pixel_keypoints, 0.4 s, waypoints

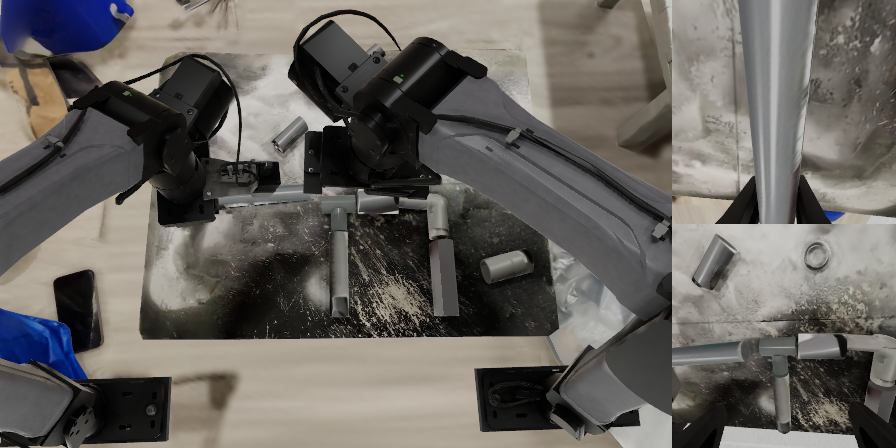R 27 -55 623, -11 16 98, 99 5 10, 91. L -183 -29 695, -1 24 97, 13 96 -24, 25. Camera 712, 2 -26 -97

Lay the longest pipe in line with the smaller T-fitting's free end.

R568323571497368552583372563 L358415535379469534380448525
